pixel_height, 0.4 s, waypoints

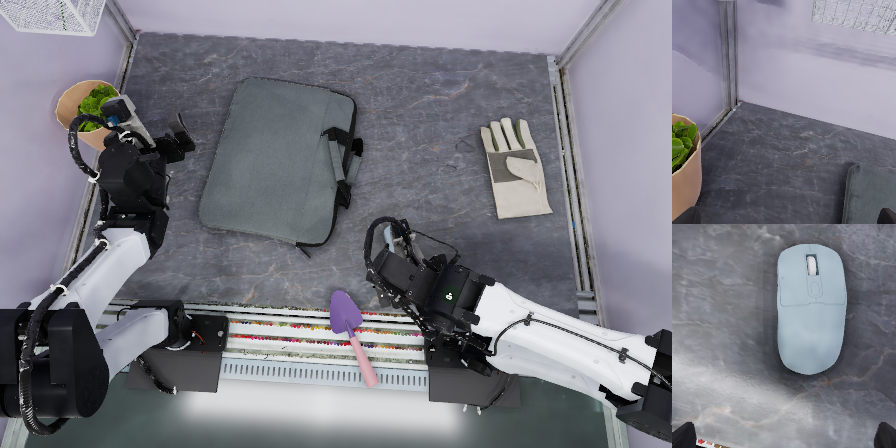R 146 759 141, -3 92 38, 96 -8 27, 93. L -340 646 417, -16 18 97, 98 -12 18, 93. Camera 846, 1 95 31, 100 -1 0

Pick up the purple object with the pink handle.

R360341086455485492500
